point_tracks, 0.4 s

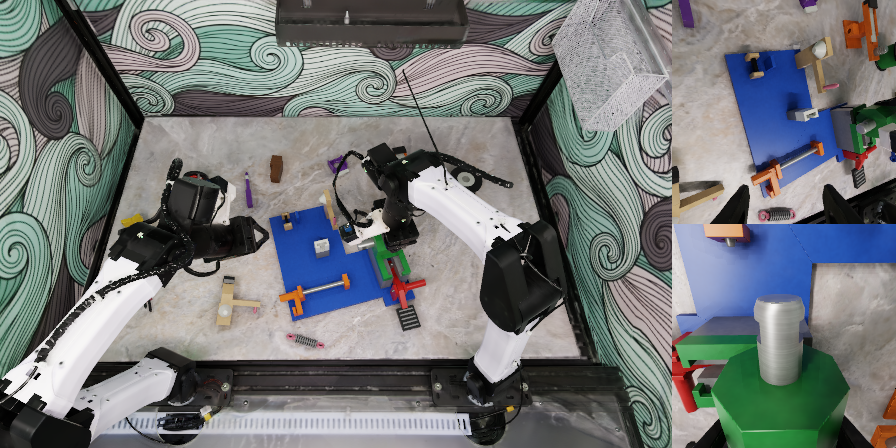R 118 30 866, -2 47 88, -28 -85 45, 58. L -161 28 767, 44 0 90, 87 -23 -43, 51. Camera 890, 1 -48 -88
0: (398.4, 210.0, 0.761)
1: (395.8, 253.0, 0.849)
2: (383.8, 222.4, 0.884)
10: (208.1, 240.8, 0.660)
11: (267.7, 234.4, 0.752)
12: (239.3, 242.3, 0.782)

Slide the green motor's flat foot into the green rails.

0: (402.9, 220.3, 0.753)
1: (398.8, 258.2, 0.844)
2: (392.8, 244.1, 0.863)
10: (208.1, 240.8, 0.660)
11: (267.8, 234.3, 0.752)
12: (239.2, 242.3, 0.782)
